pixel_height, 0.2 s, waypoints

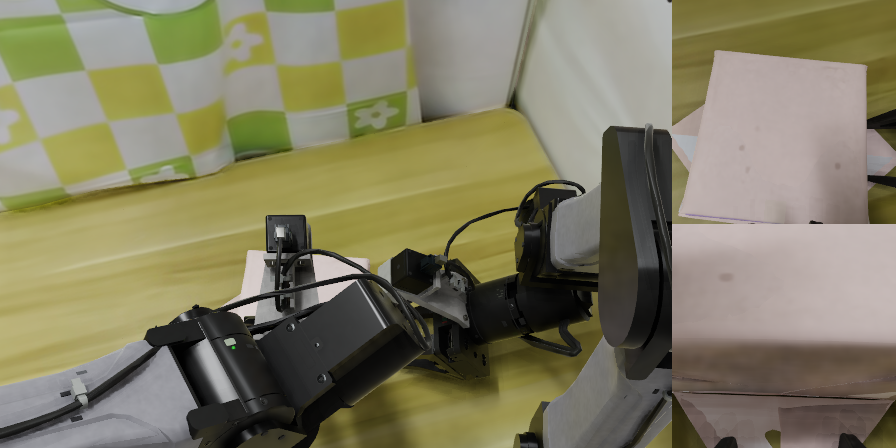R 59 712 358, -83 56 4, 5 1 100, 48. L -34 606 303, 2 75 66, 100 -3 1, 24. Camera 726, 0 82 57, 100 0 0

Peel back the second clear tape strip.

R400347003498498492501 L295364102489505505499
